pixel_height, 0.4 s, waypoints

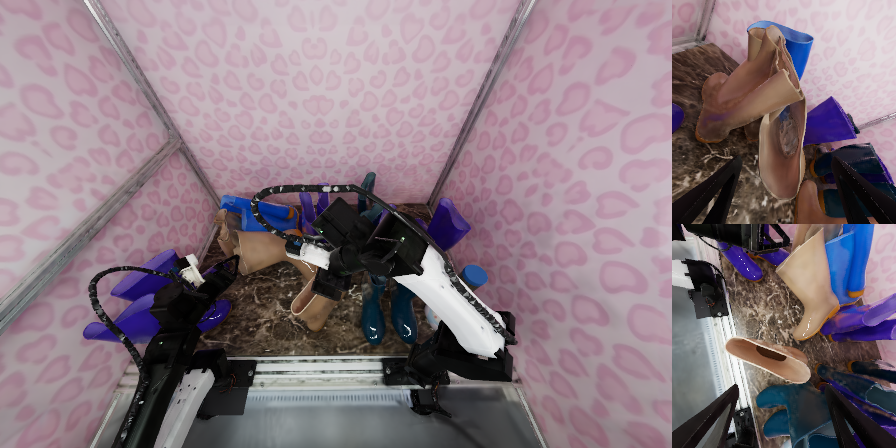R -36 443 223, -47 85 23, 25 -13 96, 92. L -343 571 307, 19 22 96, 68 -73 3, 93. Camera 799, -1 77 64, 100 1 0

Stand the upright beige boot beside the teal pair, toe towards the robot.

R324276326530412484501 L230265228500500500501
